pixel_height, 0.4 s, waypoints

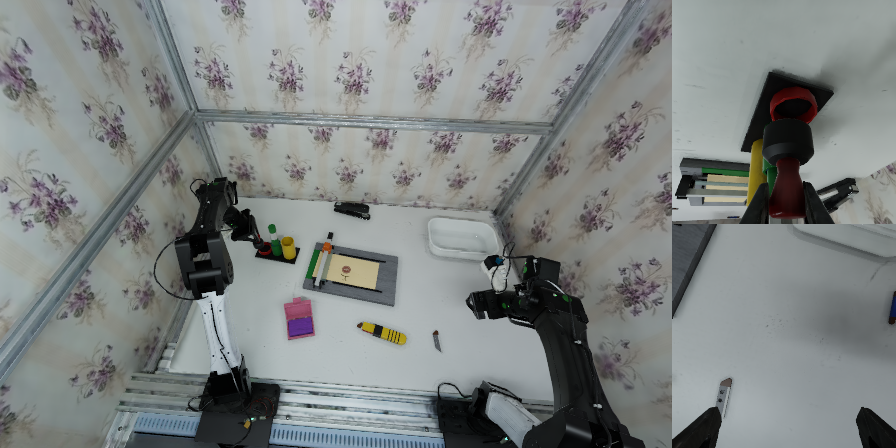R 414 724 352, -9 87 49, 98 -1 19, 88. L -265 784 611, 36 92 13, -19 -6 98, 23. Camera 889, 1 76 65, 100 -1 0

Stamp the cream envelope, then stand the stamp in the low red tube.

R485300166500500500501 L258237090495488493489
